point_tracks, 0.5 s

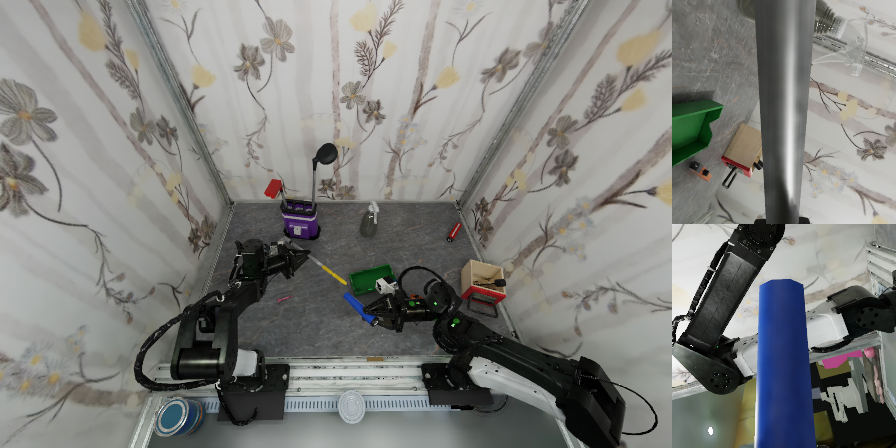R 83 233 644, -100 4 -3, 2 81 58, 24. L -101 104 840, 83 -24 50, 3 -88 -47, 11. Camera 897, 1 -63 -78
0: (413.3, 310.8, 0.648)
1: (368.3, 308.1, 0.631)
2: (367.2, 318.4, 0.657)
10: (272.3, 266.0, 0.781)
11: (306.2, 250.8, 0.833)
12: (306.5, 258.4, 0.848)

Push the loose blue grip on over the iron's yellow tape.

0: (413.5, 310.9, 0.647)
1: (368.2, 311.3, 0.636)
2: (367.7, 315.9, 0.648)
10: (270.3, 266.5, 0.768)
11: (305.4, 251.9, 0.816)
12: (305.6, 256.5, 0.827)
